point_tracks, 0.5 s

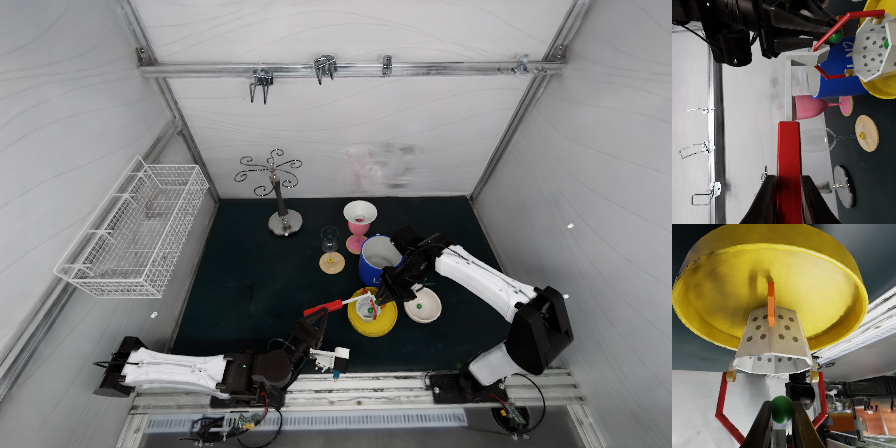R 125 215 777, -57 68 46, 37 71 -60, 16. L -32 226 683, 55 -60 59, -10 65 75, 18. Camera 888, 0 -64 -77
0: (409.1, 274.3, 0.722)
1: (377.1, 294.2, 0.788)
2: (383.0, 305.1, 0.767)
10: (292.3, 356.6, 0.612)
11: (322.7, 317.4, 0.697)
12: (323.6, 311.3, 0.668)

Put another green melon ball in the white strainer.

0: (407.4, 273.6, 0.729)
1: (376.1, 293.3, 0.796)
2: (381.4, 303.4, 0.776)
10: (292.4, 356.6, 0.612)
11: (322.9, 316.0, 0.690)
12: (323.4, 312.8, 0.675)
